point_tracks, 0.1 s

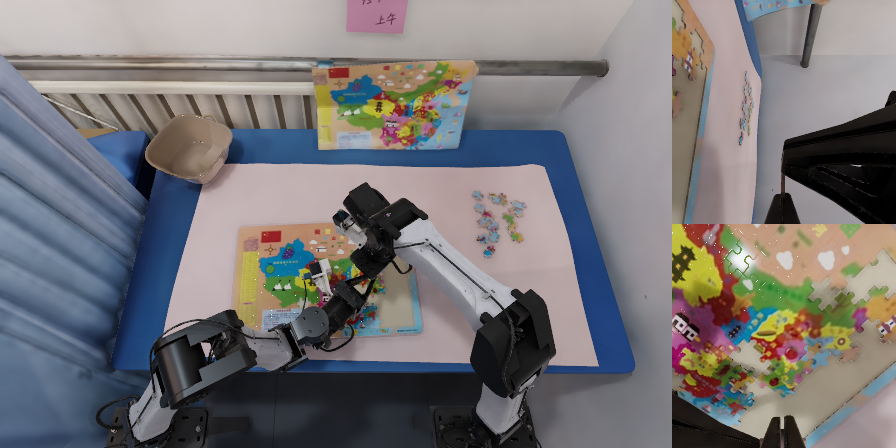R 77 85 838, -8 36 93, 71 -63 31, 4. L 79 118 836, 71 -63 32, 0 -46 -89, 1. Camera 904, -2 -45 -89
0: (381.1, 245.4, 0.727)
1: (366.9, 265.8, 0.834)
2: (374.3, 258.6, 0.842)
10: (332.9, 315.4, 0.797)
11: (371.9, 275.6, 0.826)
12: (371.1, 278.7, 0.845)

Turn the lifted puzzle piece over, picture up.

0: (381.1, 245.4, 0.727)
1: (364.9, 267.8, 0.833)
2: (376.3, 256.7, 0.844)
10: (332.9, 315.4, 0.797)
11: (371.9, 275.7, 0.827)
12: (371.1, 278.7, 0.844)
